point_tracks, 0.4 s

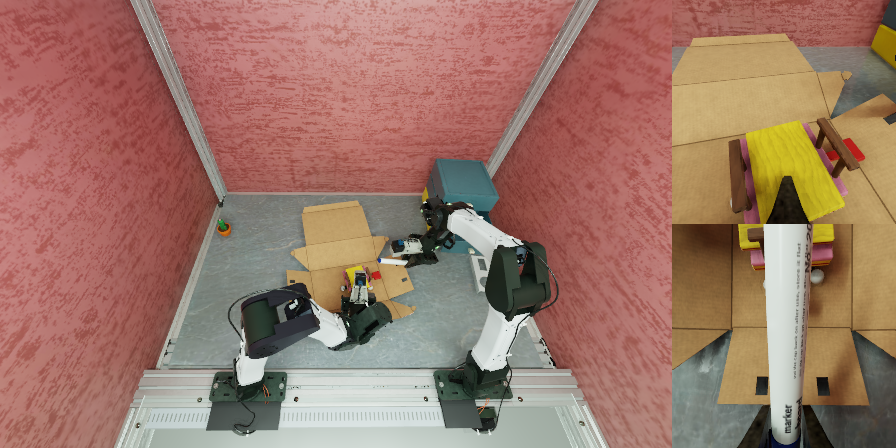R 234 127 888, -44 64 63, -21 -76 62, 20. L 69 195 867, 5 -54 84, 100 3 -3, 0. Camera 869, 2 -64 -77
0: (431.5, 240.7, 0.812)
1: (409.6, 267.9, 0.876)
2: (405.1, 257.6, 0.900)
10: (358.5, 315.7, 0.766)
11: (360.8, 285.1, 0.866)
12: (354.5, 284.8, 0.867)

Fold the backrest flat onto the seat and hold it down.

0: (418.6, 239.6, 0.824)
1: (408.0, 267.0, 0.898)
2: (404.1, 259.9, 0.917)
10: (358.0, 316.7, 0.769)
11: (360.1, 286.4, 0.871)
12: (353.9, 286.0, 0.871)
